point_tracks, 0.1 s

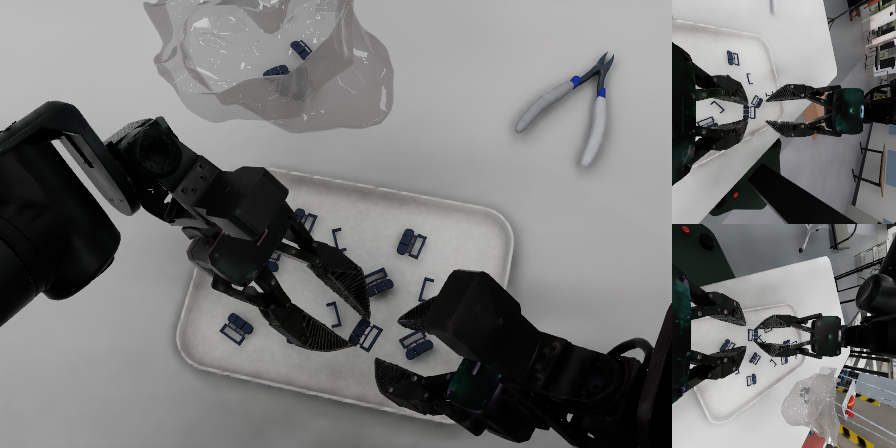R 54 108 799, -55 -7 83, 52 -81 28, 37. L 14 94 828, 69 60 41, -53 80 -28, 27. Camera 852, -7 -37 -92
0: (490.0, 372.8, 0.700)
1: (380.2, 371.8, 0.791)
2: (412.1, 318.0, 0.807)
10: (256.5, 249.3, 0.780)
11: (337.1, 346.9, 0.822)
12: (364.1, 304.4, 0.835)

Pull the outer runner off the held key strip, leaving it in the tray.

0: (485.9, 374.7, 0.707)
1: (378.2, 374.7, 0.799)
2: (410.0, 321.2, 0.815)
10: (255.9, 248.0, 0.780)
11: (340.8, 340.4, 0.822)
12: (361.1, 307.8, 0.833)
